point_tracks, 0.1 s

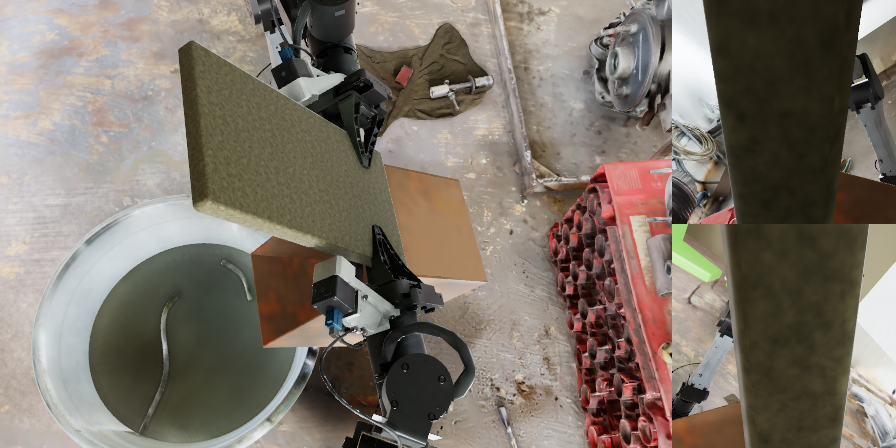R 37 16 675, -20 -92 35, 80 -36 -48, 19. L 22 -69 715, 16 90 -39, -80 36 49, 19. Camera 1199, 0 -38 -92
0: (396.8, 349.8, 0.633)
1: (355.7, 245.6, 0.684)
2: (385.5, 233.0, 0.666)
10: (338.2, 77.1, 0.762)
11: (341.9, 169.9, 0.724)
12: (369.7, 156.1, 0.705)

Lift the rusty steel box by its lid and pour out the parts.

0: (440.7, 332.0, 0.634)
1: (395.1, 227.5, 0.676)
2: (411.6, 220.2, 0.669)
10: (363.3, 62.3, 0.759)
11: (374.2, 148.9, 0.712)
12: (389.9, 142.0, 0.704)
